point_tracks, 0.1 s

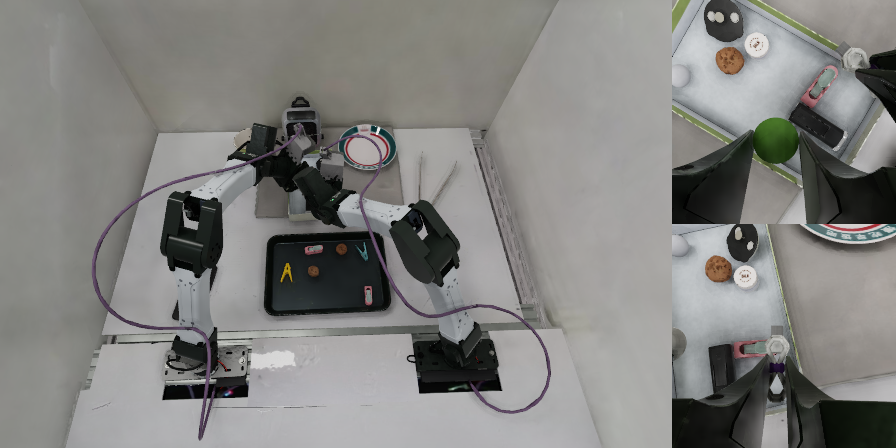R -17 -96 1066, 10 -48 87, 99 13 -4, 12. L -108 -133 1069, 61 -5 79, 57 72 -40, 34. Camera 969, 1 -50 -87
0: (325.0, 209.6, 0.962)
1: (324.8, 190.5, 1.067)
2: (335.6, 191.8, 1.066)
10: (268.3, 176.5, 0.975)
11: (304.2, 185.0, 1.059)
12: (294.4, 172.6, 1.080)

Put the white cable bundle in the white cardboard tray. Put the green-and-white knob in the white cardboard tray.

0: (316.1, 198.5, 0.973)
1: (326.8, 181.4, 1.075)
2: (333.2, 183.2, 1.072)
10: (267.2, 161.4, 0.991)
11: (302.6, 172.5, 1.071)
12: (297.5, 163.8, 1.088)
